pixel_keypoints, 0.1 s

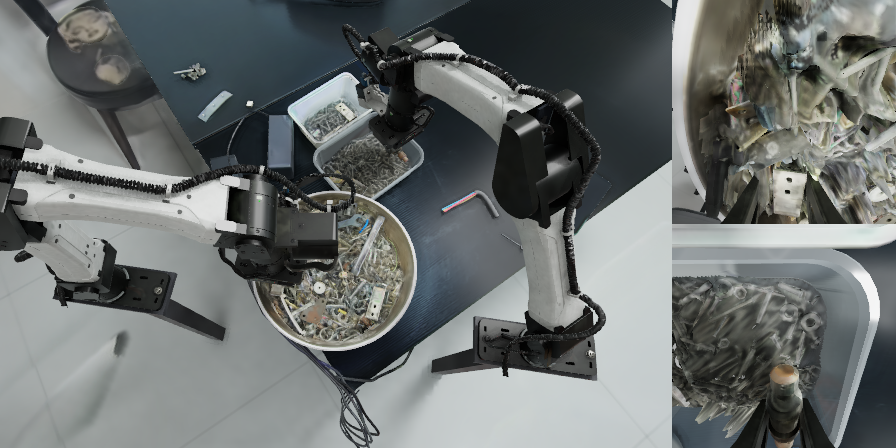R 116 -158 828, 0 36 93, 79 -57 23, 22. L -97 82 695, -1 37 93, 98 16 -6, 32. Camera 770, 0 -37 -93

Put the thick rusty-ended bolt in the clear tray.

R566328510547395506567374509 L434539500450573501439570499
